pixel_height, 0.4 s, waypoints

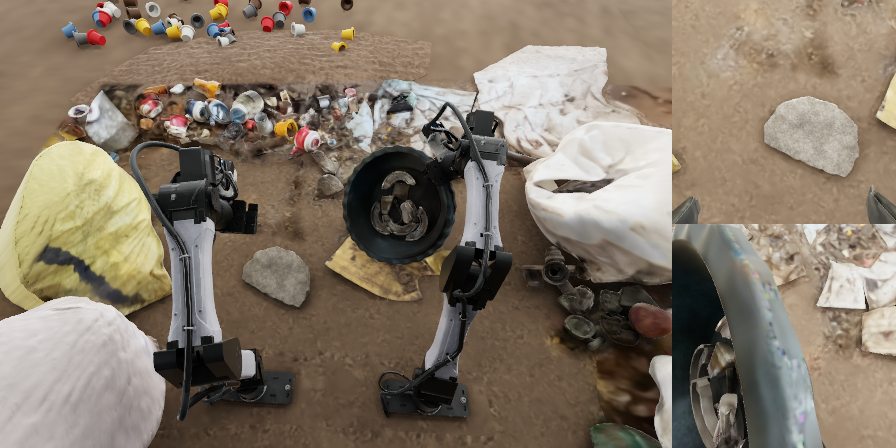R 246 704 649, -30 78 54, 84 -5 54, 21. L -227 659 460, 3 88 47, 100 -1 -6, 92. Camera 964, 0 82 57, 100 0 0

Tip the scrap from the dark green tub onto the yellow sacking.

R435157299521491501479 L232221306
